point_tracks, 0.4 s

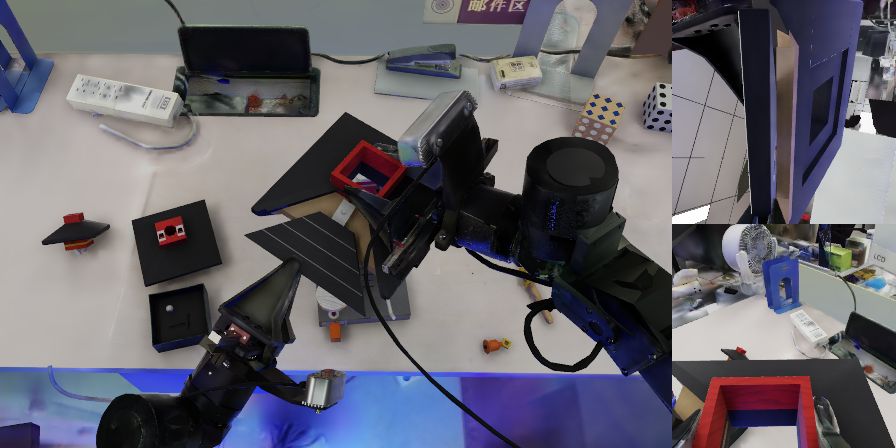R 34 -45 570, -80 -36 48, 58 -67 47, 51. L -40 41 573, 54 -84 1, 22 15 96, 8. Camera 862, -1 -48 -88
0: (493.1, 221.7, 0.513)
1: (350.6, 200.3, 0.554)
2: (393.3, 151.5, 0.587)
10: (222.3, 378.8, 0.571)
11: (296.8, 269.9, 0.586)
12: (288.2, 267.4, 0.559)

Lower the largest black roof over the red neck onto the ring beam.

0: (492.8, 222.4, 0.513)
1: (354.2, 196.8, 0.557)
2: (389.7, 156.1, 0.585)
10: (231.0, 365.3, 0.571)
11: (305.1, 256.6, 0.582)
12: (298.2, 254.1, 0.560)
